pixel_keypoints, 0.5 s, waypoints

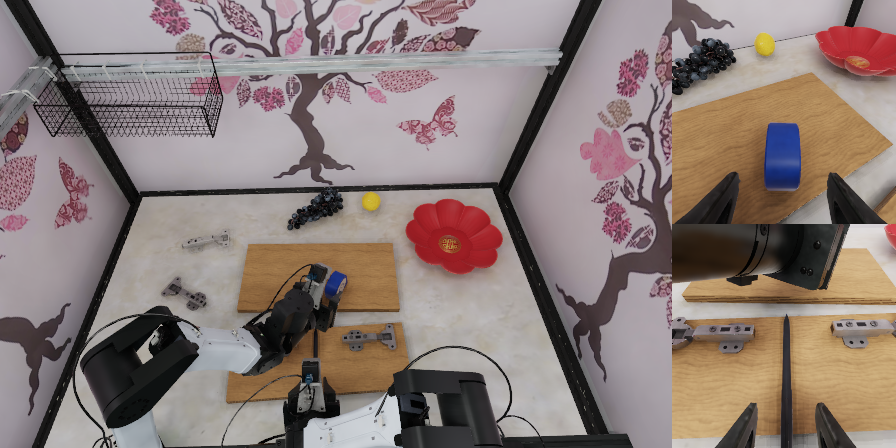R -45 323 792, -1 -35 93, 100 -3 0, 41. L -21 154 905, 45 -38 81, 88 36 -32, 61. Camera 891, -1 -63 -77

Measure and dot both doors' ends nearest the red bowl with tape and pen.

R476800560466730552491729552 L476637556515606553483583551
